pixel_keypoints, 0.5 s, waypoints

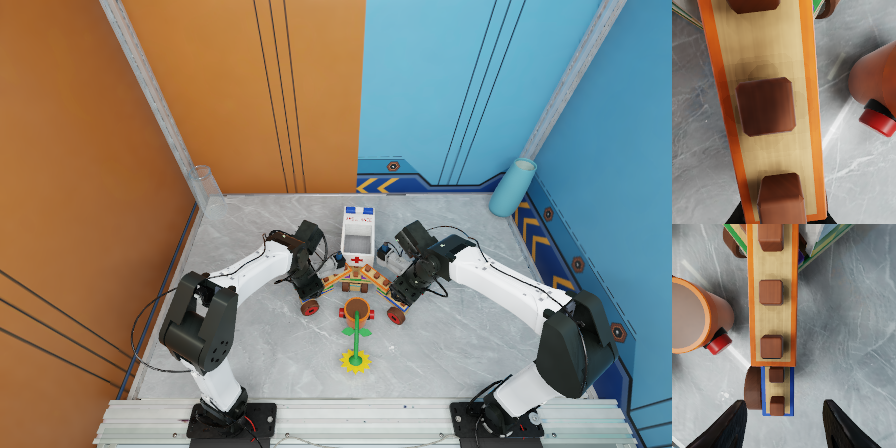R 174 174 839, -21 48 85, 67 -56 48, 55. L -61 185 887, 23 55 80, 45 68 -59, 30. Camera 871, -1 -65 -76

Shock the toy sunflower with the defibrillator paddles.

R581579515555618512573587514 L465571500480603510477594490
